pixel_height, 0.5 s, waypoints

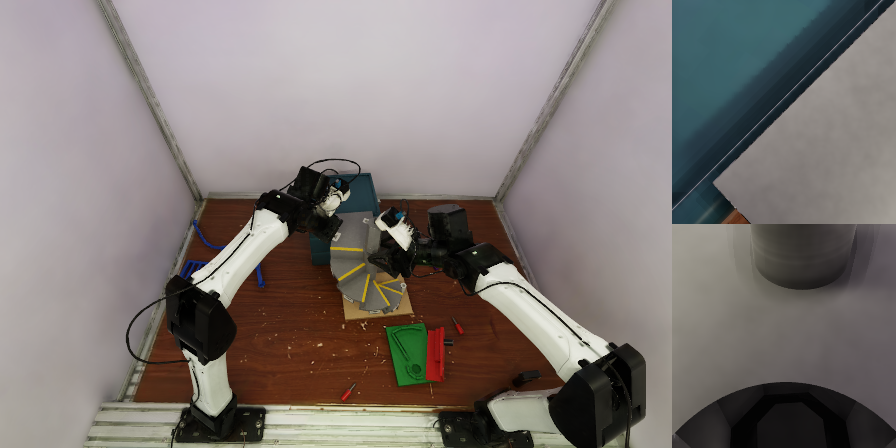R 103 620 436, -76 52 40, 51 9 85, 54. L -12 640 530, 39 79 47, 76 1 -65, 0. Camera 874, 0 77 64, 100 0 0

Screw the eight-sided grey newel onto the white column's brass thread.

R377240287515497505501 L332226234500500500500
